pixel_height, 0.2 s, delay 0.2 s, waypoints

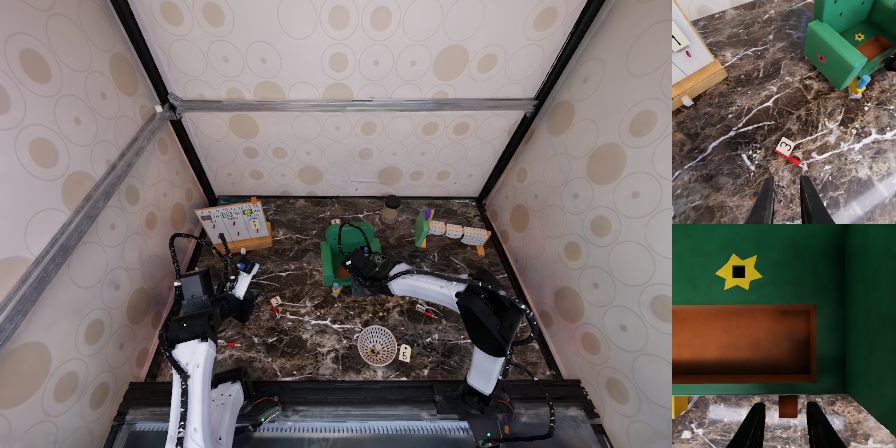R 97 835 433, -4 90 44, 100 0 8, 29. L -216 705 345, 35 67 66, 88 1 -48, 20. Camera 884, 0 77 64, 100 -1 0

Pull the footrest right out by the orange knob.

R364287040499499500501 L254292179500500500501
